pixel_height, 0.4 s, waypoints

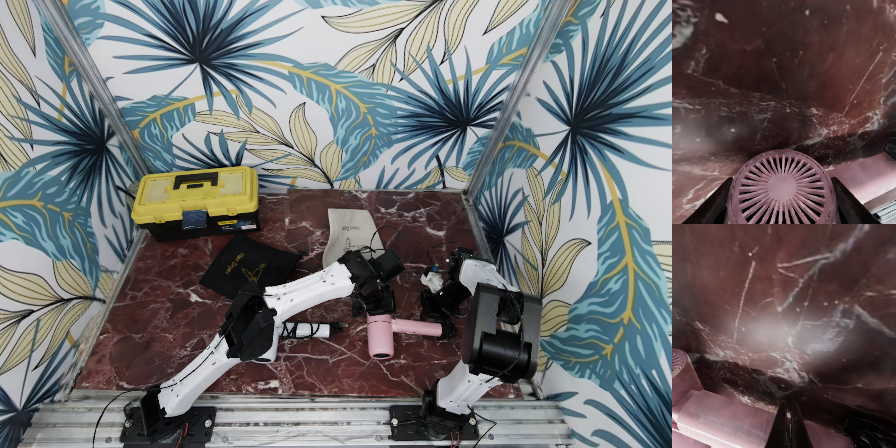R 258 858 358, -32 94 -6, 95 32 -1, 0. L 132 845 365, 31 95 -2, 95 -31 -1, 66. Camera 886, 2 78 62, 100 -2 0

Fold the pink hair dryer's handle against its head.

R423340027508501501500 L380312041501499497460
